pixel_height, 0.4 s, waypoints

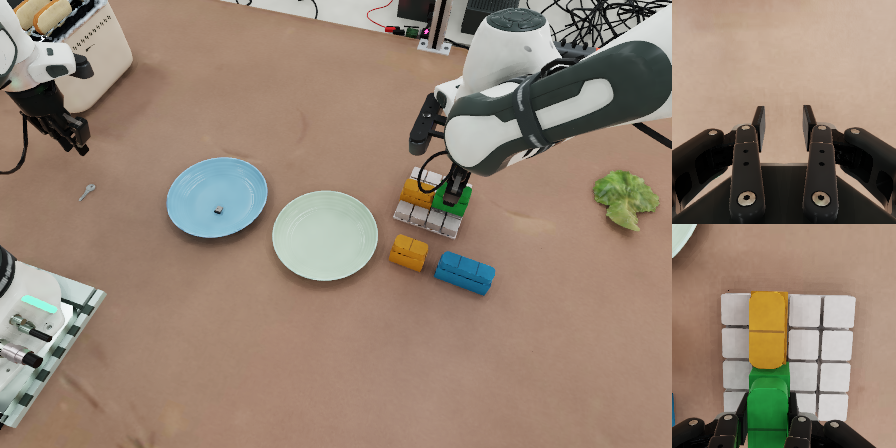R 223 652 494, 0 100 0, 39 0 92, 32. L -537 661 620, 0 100 0, 94 0 -34, 35. Camera 719, 0 84 55, 100 0 0

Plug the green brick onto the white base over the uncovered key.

R453196067499500500468 L075147058500500500499
